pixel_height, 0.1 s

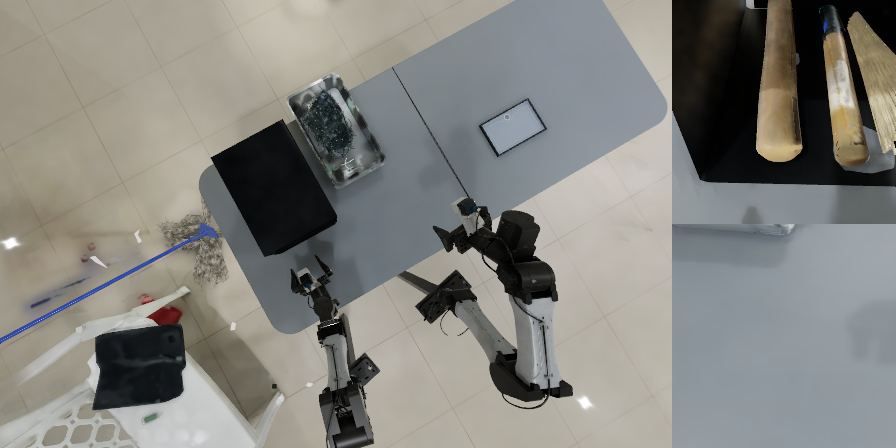R 331 706 51, -36 78 51, 82 1 57, 94. L -97 882 -95, -47 37 80, 86 0 50, 94. Camera 960, 1 100 5, 100 -1 0

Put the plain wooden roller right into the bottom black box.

R450220254500500500501 L312276069478502490501
